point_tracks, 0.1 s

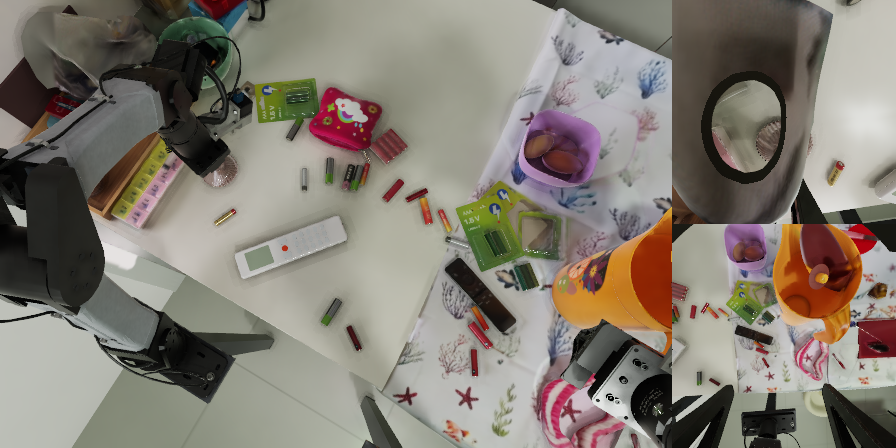R 302 147 449, 23 -9 97, 85 51 -16, 92. L -221 -111 769, 7 23 97, 72 67 -20, 13. Camera 758, 0 -26 -97
0: (689.8, 427.3, 0.333)
1: (575.1, 335.2, 0.458)
2: (676.9, 395.2, 0.441)
10: (185.4, 133.1, 0.653)
11: (218.7, 168.0, 0.766)
12: (206.5, 156.2, 0.773)

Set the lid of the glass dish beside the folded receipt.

0: (699.7, 441.7, 0.316)
1: (576.0, 337.0, 0.439)
2: (683.2, 394.3, 0.424)
10: (186.8, 134.8, 0.654)
11: (216.5, 167.2, 0.769)
12: (209.1, 160.1, 0.773)
